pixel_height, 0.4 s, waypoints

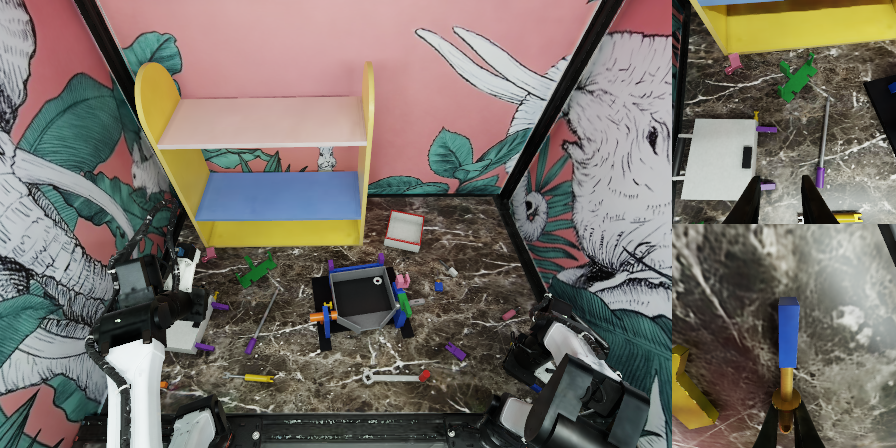R 427 860 250, 0 100 1, -64 1 -77, 10. L -300 656 349, 6 76 64, 100 0 -10, 28. Camera 878, 0 77 64, 100 0 0

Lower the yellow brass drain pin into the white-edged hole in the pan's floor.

R515366045499498501490 L218278251496533496499
